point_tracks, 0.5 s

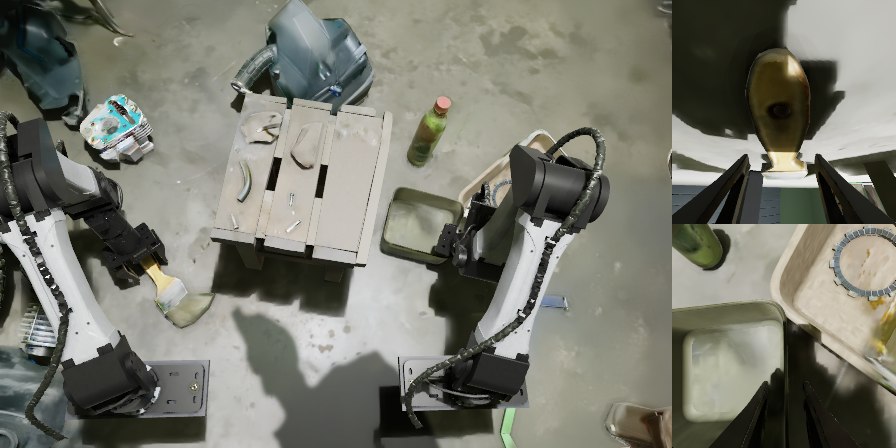R 273 32 1030, 7 -15 99, 94 34 -2, 36. L -409 95 989, 19 61 77, 77 -58 27, 67. Camera 1020, 7 -33 -94
0: (466.8, 248.9, 0.911)
1: (443.9, 233.9, 1.030)
2: (467.2, 242.3, 1.029)
10: (119.2, 234.8, 0.897)
11: (167.0, 255.3, 1.001)
12: (132.2, 279.1, 0.978)

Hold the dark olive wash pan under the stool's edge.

0: (467.5, 249.8, 0.911)
1: (451.7, 237.2, 1.030)
2: (459.9, 240.1, 1.029)
10: (121.0, 235.8, 0.907)
11: (167.9, 255.2, 1.012)
12: (133.6, 278.5, 0.990)
